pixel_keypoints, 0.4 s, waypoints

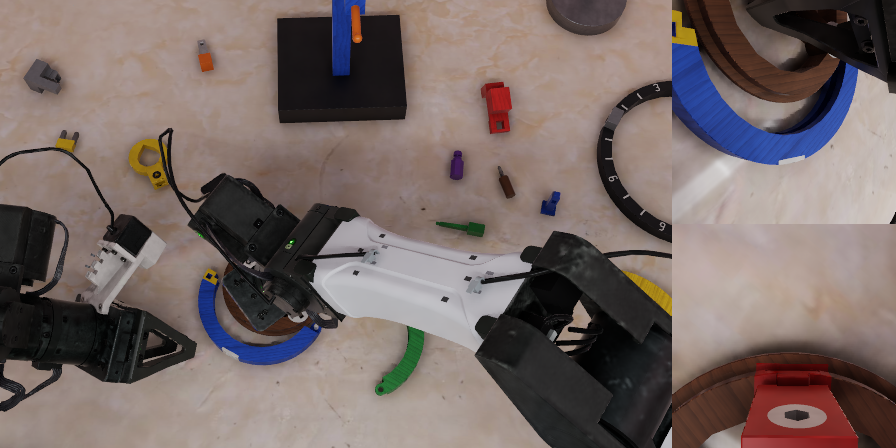R -71 60 874, -21 12 97, 78 -57 24, 19. L -162 121 801, 75 20 64, 63 9 -77, 30. Camera 845, 0 -39 -92

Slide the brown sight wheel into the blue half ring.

R447589493418611495444583493 L222660500349688502327674498
